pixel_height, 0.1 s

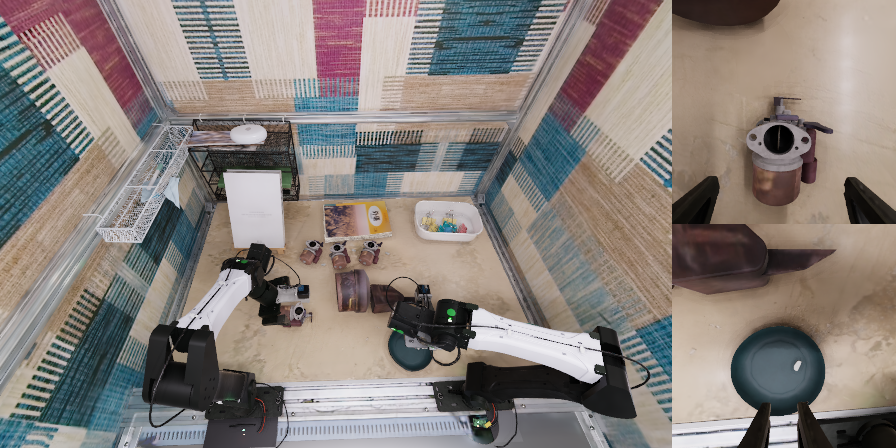R 210 768 247, 5 94 32, 100 -3 -5, 18. L -154 807 334, 41 91 1, 2 1 -100, 86. Camera 895, -1 78 63, 100 1 0

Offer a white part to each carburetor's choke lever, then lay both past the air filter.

R422341079519543497499 L288309087498501500501
